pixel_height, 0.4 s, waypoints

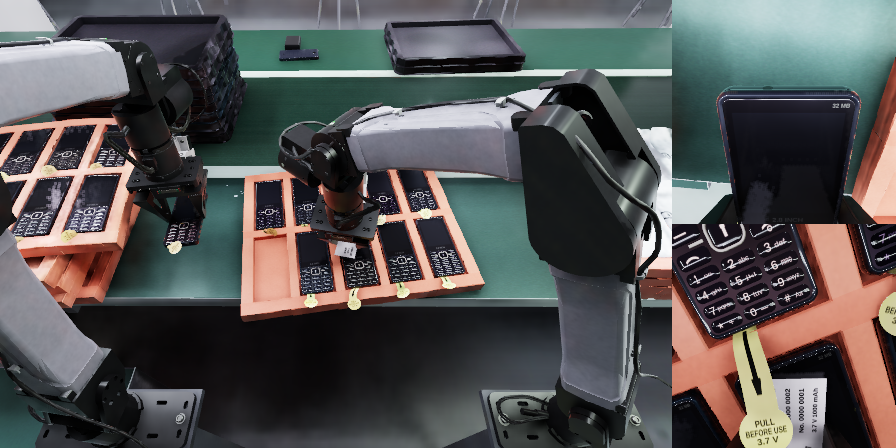R 17 507 355, 6 99 15, 97 -3 -23, 37. L -263 451 376, 2 99 -12, 99 0 14, 55. Camera 548, -1 79 61, 100 1 0

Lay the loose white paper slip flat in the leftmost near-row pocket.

R329245075500494501496 L185213098500500500490
